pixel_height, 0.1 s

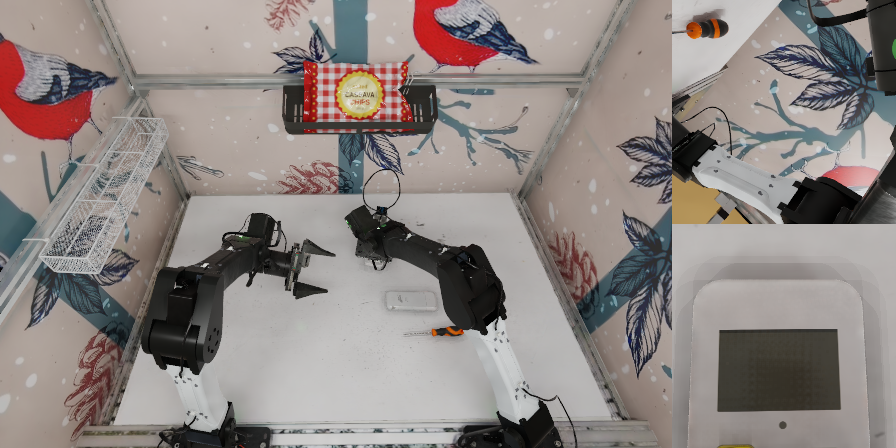R 120 863 626, 14 83 54, 97 -2 -23, 54. L -21 717 452, 97 22 -7, 21 -70 68, 84. Camera 885, 0 77 64, 100 0 0

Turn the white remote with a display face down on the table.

R378243063505493499487 L327273168500500500501
